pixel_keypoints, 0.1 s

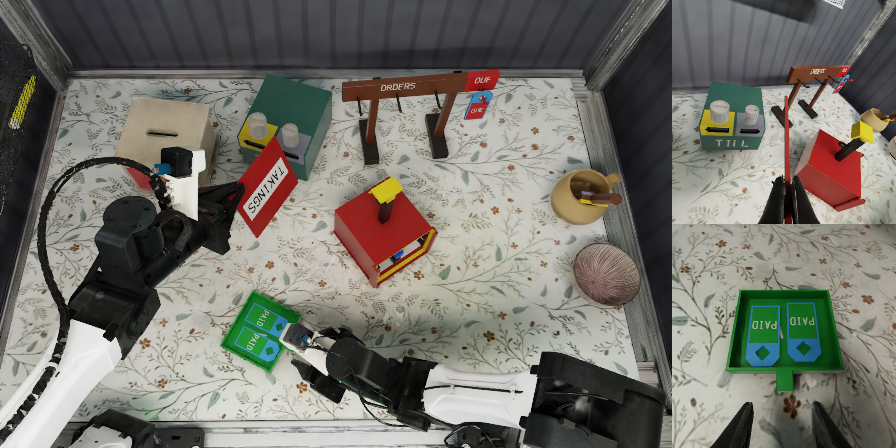R -52 213 866, -70 -8 71, 45 -82 35, 38. L -147 -48 753, 55 -60 58, 82 30 -48, 4. Camera 928, 1 -40 -92

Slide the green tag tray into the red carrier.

R520718499459714497477663499 L339527500404453501395449499
